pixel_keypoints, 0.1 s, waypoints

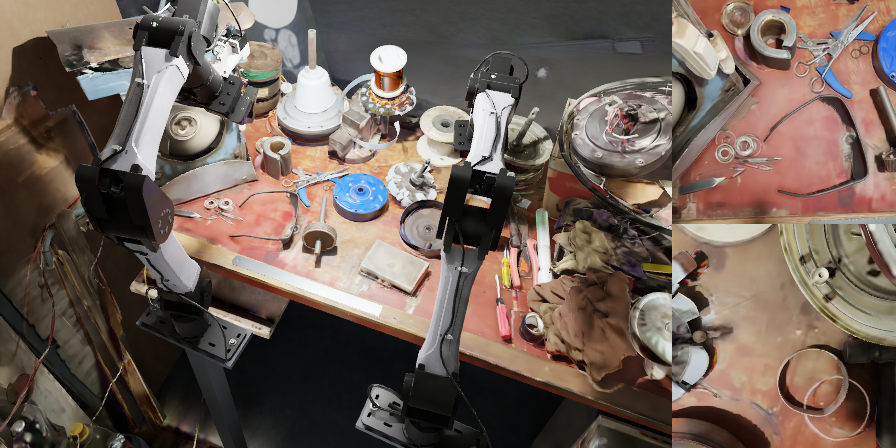R 287 -141 1217, 8 33 94, 99 6 -10, 30. L -195 -207 1057, 19 22 96, 90 34 -25, 92. Camera 999, 0 -64 -77

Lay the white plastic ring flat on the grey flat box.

R645378539622420534648421535 L365283500
